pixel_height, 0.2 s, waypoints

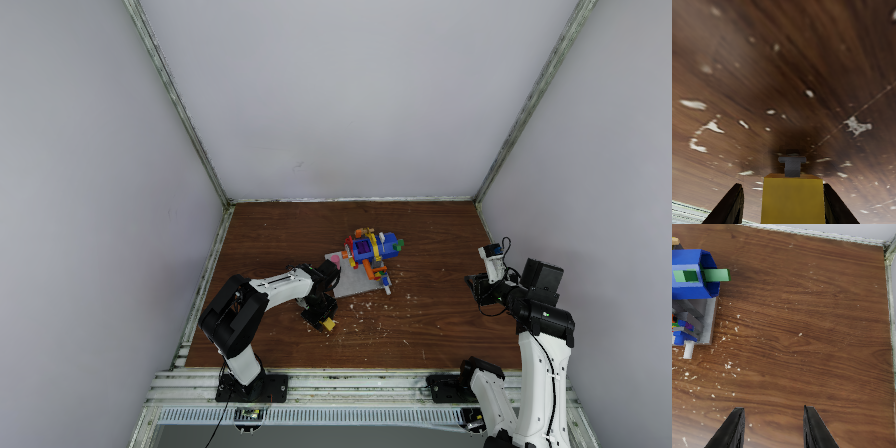R 373 671 357, -13 66 74, 99 0 17, 40. L -52 887 316, 20 96 -19, 65 2 76, 52. Camera 910, -1 77 64, 100 2 0

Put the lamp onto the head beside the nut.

R476278239499500500501 L326322023501499499501
